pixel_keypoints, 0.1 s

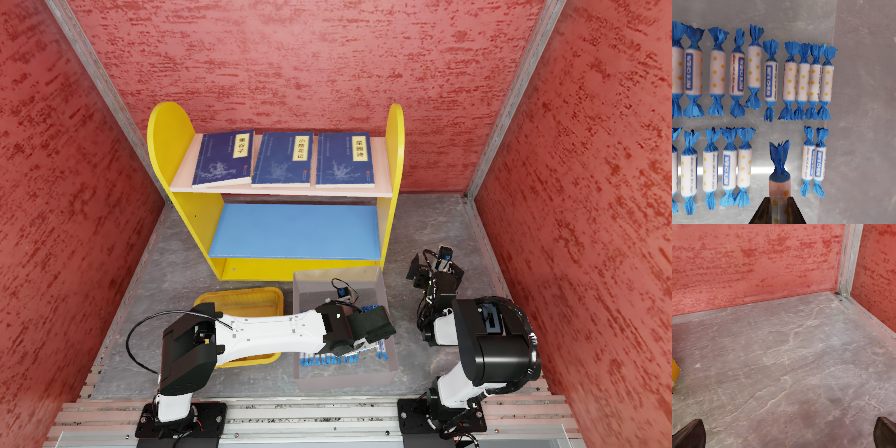R 281 106 908, 20 -59 78, 98 19 -11, 93. L 60 282 798, 24 29 93, 94 -31 -14, 10. Camera 887, -1 -63 -77

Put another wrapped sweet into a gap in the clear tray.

R598602500577549500616561500 L522677533537671526529675526
